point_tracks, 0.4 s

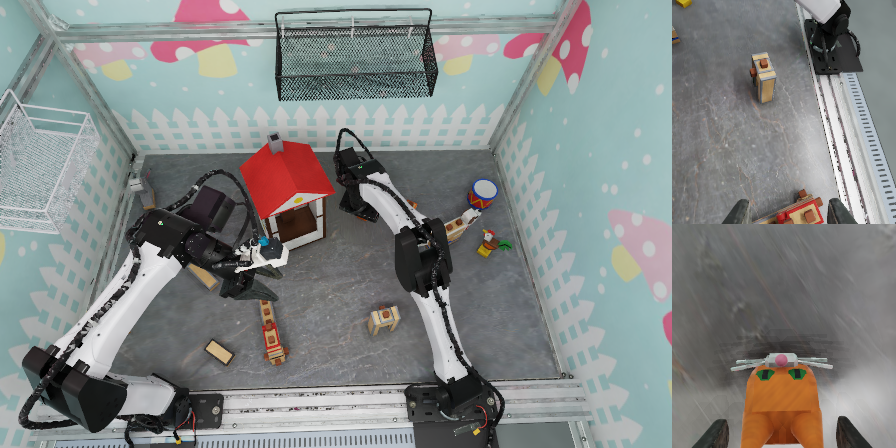R 74 -32 1127, 9 29 95, 91 37 -20, 62. L -119 119 768, 73 48 48, -8 77 -63, 43. Camera 986, 2 -51 -86
0: (360.9, 197.4, 1.013)
1: (348.9, 207.4, 1.135)
2: (375.9, 217.9, 1.119)
10: (219.1, 258.5, 0.710)
11: (270.8, 300.6, 0.748)
12: (276.8, 272.1, 0.788)

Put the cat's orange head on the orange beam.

0: (361.1, 199.5, 1.029)
1: (349.3, 209.6, 1.151)
2: (376.3, 220.1, 1.134)
10: (219.1, 258.6, 0.710)
11: (270.8, 300.6, 0.748)
12: (276.8, 272.1, 0.788)
